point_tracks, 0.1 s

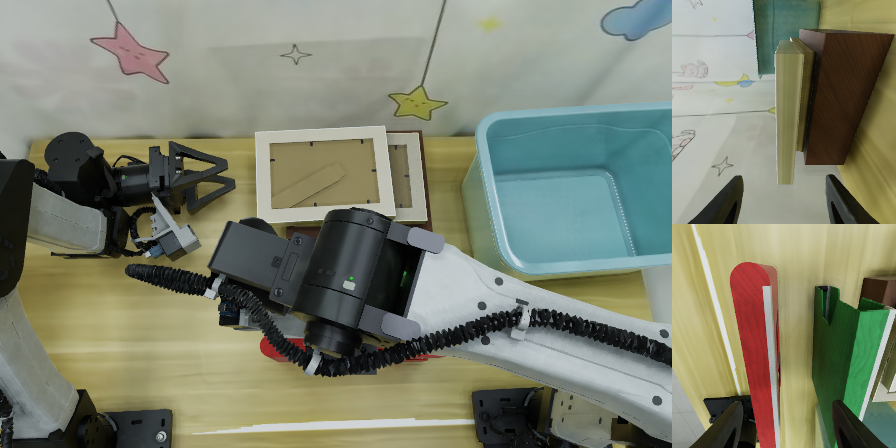R 4 107 521, -3 30 95, 1 -95 30, 64. L -162 -69 680, 99 -12 9, -4 33 94, 60. Camera 721, 3 -32 -95
0: (343.7, 306.7, 0.406)
1: (339.1, 361.4, 0.508)
2: (339.4, 283.5, 0.533)
10: (137.7, 185.3, 0.670)
11: (228.0, 187.1, 0.717)
12: (217.8, 163.2, 0.642)

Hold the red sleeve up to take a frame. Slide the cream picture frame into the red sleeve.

0: (352.3, 321.0, 0.397)
1: (343.7, 374.8, 0.497)
2: (344.0, 295.0, 0.524)
10: (137.6, 185.3, 0.670)
11: (228.0, 187.0, 0.717)
12: (217.8, 163.2, 0.642)
